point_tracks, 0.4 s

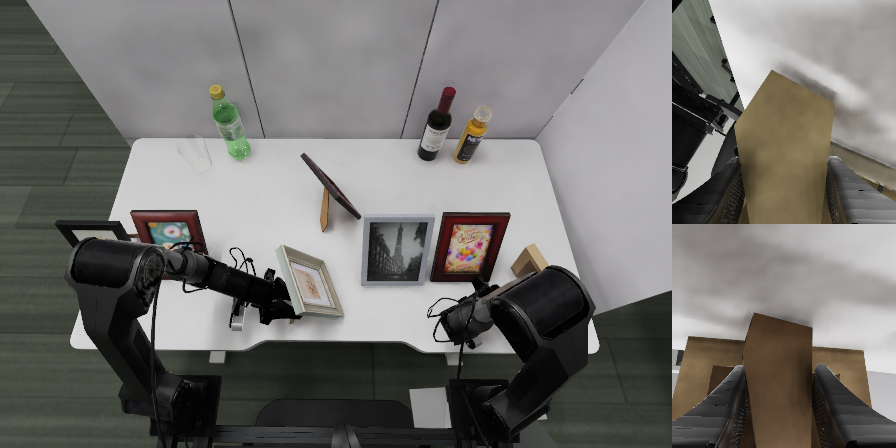R 395 176 815, 76 -3 65, -43 -77 47, 33. L -88 182 800, 85 39 37, -10 -57 82, 43. Camera 848, -1 -44 -90
0: (484.0, 311.6, 0.738)
1: (518.0, 312.2, 0.803)
2: (502.6, 291.5, 0.828)
10: (245.8, 288.4, 0.756)
11: (296.3, 295.4, 0.826)
12: (296.6, 316.6, 0.775)

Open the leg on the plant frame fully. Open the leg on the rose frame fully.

0: (484.0, 311.6, 0.738)
1: (513.1, 305.6, 0.811)
2: (507.3, 297.9, 0.820)
10: (245.8, 287.9, 0.757)
11: (296.3, 301.3, 0.810)
12: (296.5, 308.0, 0.794)
